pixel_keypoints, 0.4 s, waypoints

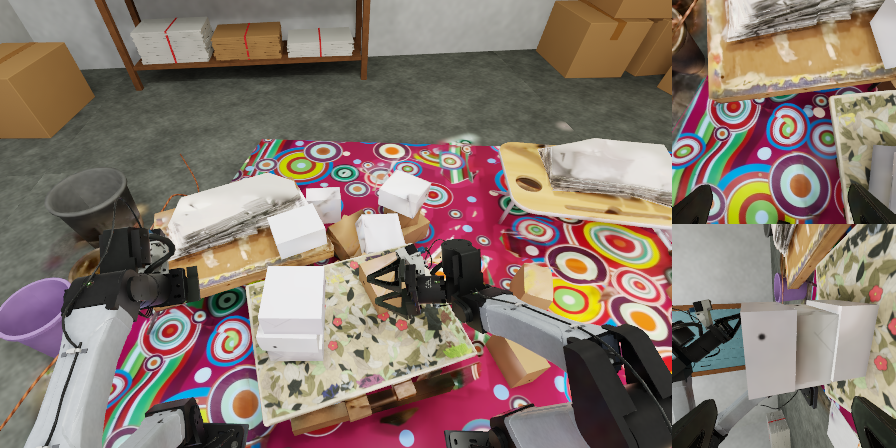R 88 144 727, -95 7 30, 28 66 70, 91. L -341 134 705, -10 16 98, 98 -15 12, 92. Camera 1026, -2 -68 -73

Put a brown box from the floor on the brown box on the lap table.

R657633520592615581614635571 L313598500368589500309602499
